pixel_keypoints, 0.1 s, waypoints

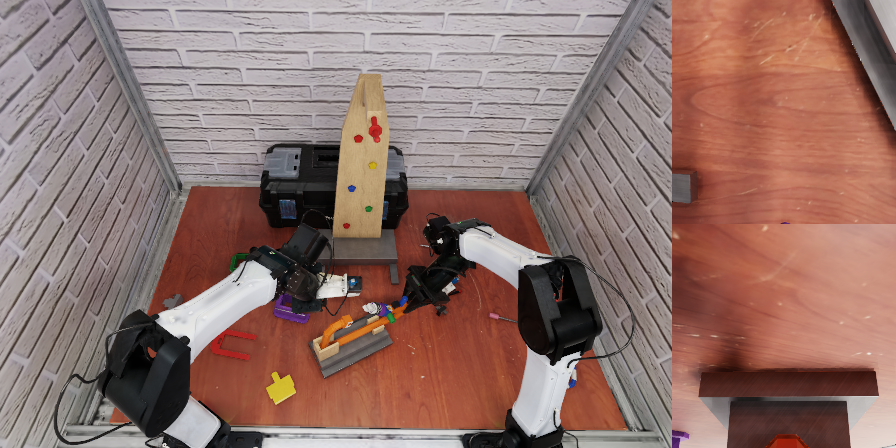R 167 195 890, -55 71 45, 44 70 -56, 16. L -32 164 850, 33 37 87, 0 92 -40, 20. Camera 887, 1 -63 -78

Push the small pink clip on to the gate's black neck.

R603573501567617496572626506 L470586481495610486498588477
